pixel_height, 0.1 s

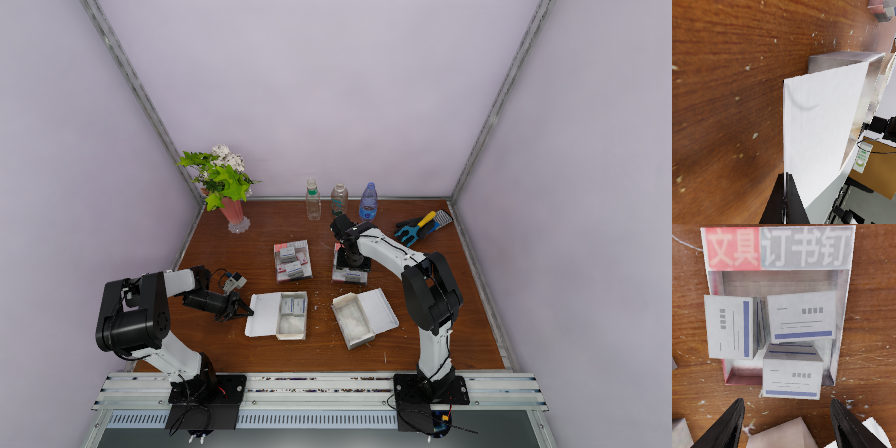R 58 800 471, 0 98 21, 99 2 -10, 64. L -278 841 326, 77 64 -1, 64 -77 1, 1. Camera 889, 0 77 64, 100 0 0

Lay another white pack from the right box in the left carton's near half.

R354266093502504503500 L250313048500500500499
